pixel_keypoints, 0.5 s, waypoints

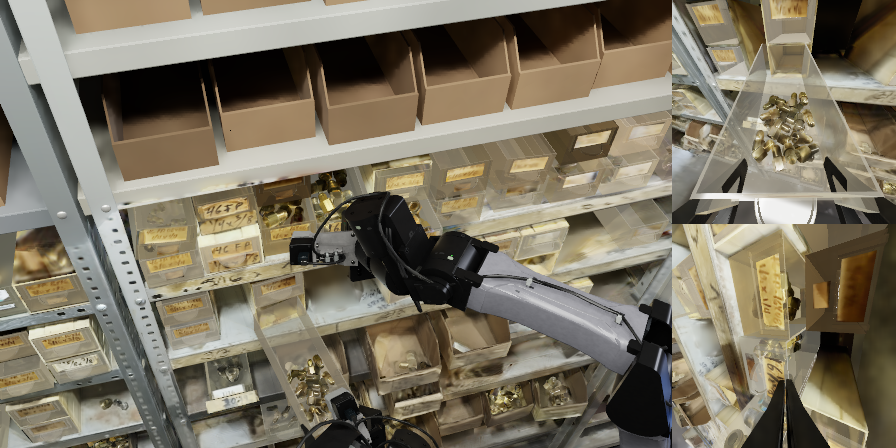R 19 -1 959, -35 -32 88, -2 -94 -35, 3. L -11 315 1042, -46 -42 79, 88 -33 33, 82. Camera 979, 0 -67 -74

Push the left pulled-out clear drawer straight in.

R560604467521560468523543470 L530864500520771499467810501
